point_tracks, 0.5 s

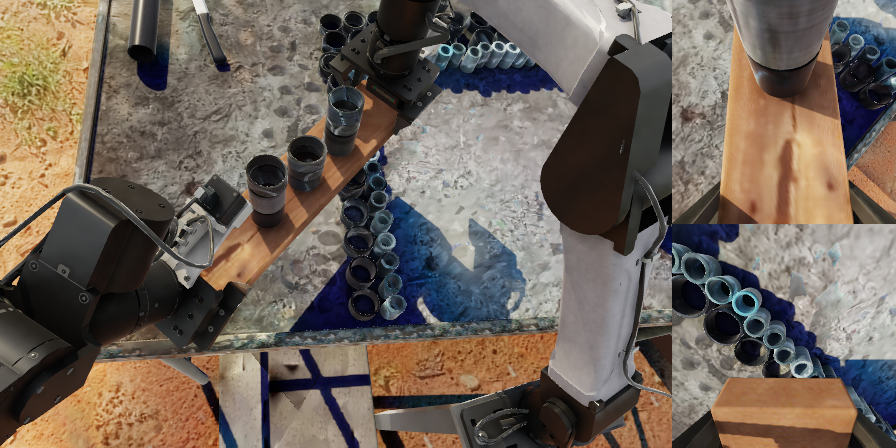R 52 -152 622, -12 40 91, 78 61 -17, 76. L -129 48 503, 32 -10 94, 77 61 -20, 76. Camera 605, 13 -39 -91
0: (398.0, 39.3, 0.513)
1: (347.4, 87.8, 0.630)
2: (405.1, 129.4, 0.614)
10: (132.4, 296.7, 0.390)
11: (247.4, 298.1, 0.493)
12: (182.3, 241.3, 0.512)

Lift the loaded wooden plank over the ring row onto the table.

0: (464.2, 31.6, 0.530)
1: (405.0, 81.4, 0.645)
2: (455.0, 116.5, 0.634)
10: (236.8, 276.0, 0.409)
11: (318.2, 274.6, 0.517)
12: (261.3, 227.5, 0.529)
